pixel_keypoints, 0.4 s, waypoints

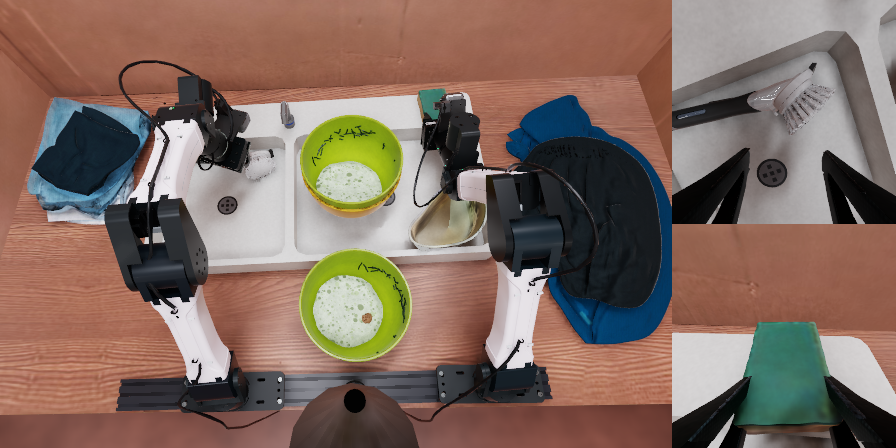R 243 -260 960, -8 -74 67, 99 -11 -1, 55. L -226 -148 898, 14 7 99, 95 29 -16, 52. Camera 887, -4 -38 -93

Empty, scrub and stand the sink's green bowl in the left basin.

R615380488594335489609333489 L380375487419402488392391488
